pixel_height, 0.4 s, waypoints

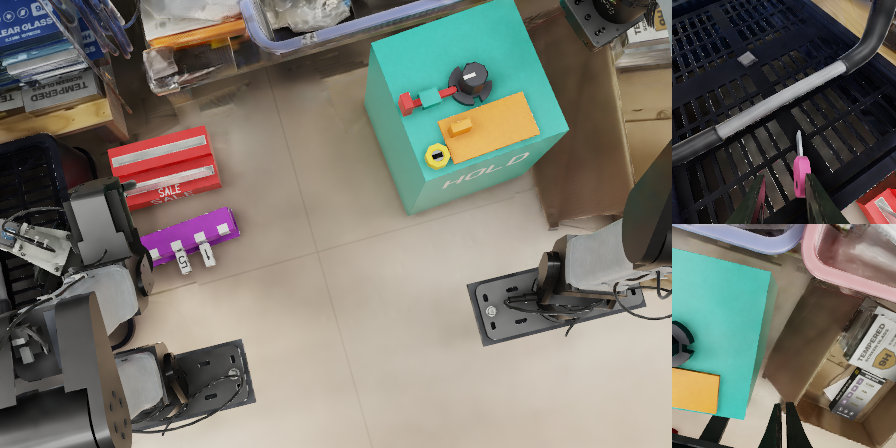R 286 835 378, -8 99 12, 83 0 55, 5. L -372 983 126, -75 65 15, 25 7 97, 30. Camera 1157, 0 99 17, 100 0 0

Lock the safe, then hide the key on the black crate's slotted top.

R585024322500500500499 L060222219510498501499
